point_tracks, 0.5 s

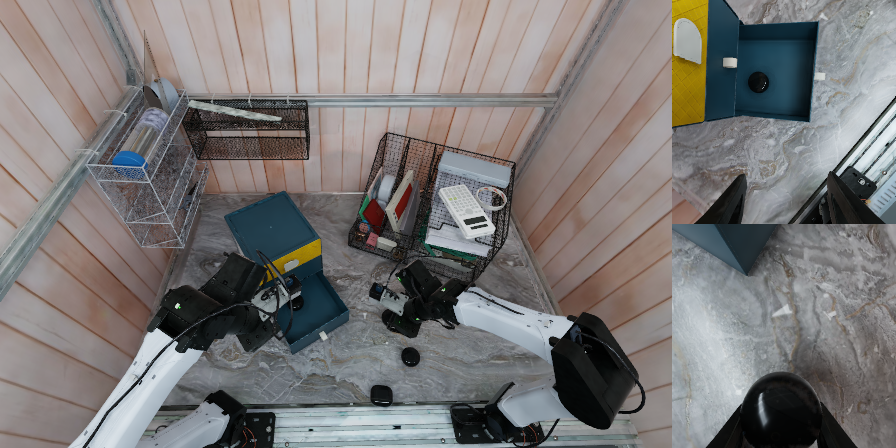R 153 251 864, -36 44 83, 45 -69 56, 48. L -145 199 682, 21 30 93, 58 72 -37, 58. Camera 888, 0 -63 -78
0: (419.8, 309.1, 0.765)
1: (389.3, 330.7, 0.845)
2: (398.5, 308.5, 0.883)
10: (238.0, 317.9, 0.570)
11: (275.9, 335.9, 0.668)
12: (256.8, 304.6, 0.696)

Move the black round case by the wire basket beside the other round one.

0: (416.3, 315.8, 0.796)
1: (387.7, 335.5, 0.877)
2: (396.0, 315.3, 0.912)
10: (238.0, 317.9, 0.571)
11: (275.8, 335.8, 0.668)
12: (256.8, 304.7, 0.696)
